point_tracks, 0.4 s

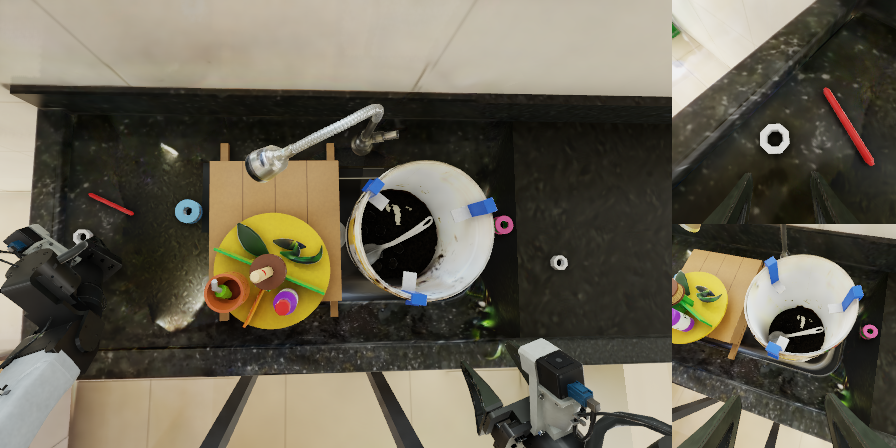R 203 178 418, -29 -55 79, 95 -29 15, 68. L -480 49 615, -51 -46 73, 75 -66 10, 47. Camera 692, 6 -8 -99
0: (570.8, 464.1, 0.324)
1: (461.2, 372.2, 0.412)
2: (519.9, 348.4, 0.425)
10: (81.9, 287.5, 0.527)
11: (100.7, 237.9, 0.618)
12: (71.9, 261.2, 0.611)

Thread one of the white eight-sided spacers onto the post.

0: (597.6, 473.0, 0.331)
1: (492.8, 374.2, 0.428)
2: (552.8, 364.5, 0.437)
10: (79.0, 286.4, 0.529)
11: (96.2, 236.8, 0.618)
12: (67.4, 260.8, 0.611)
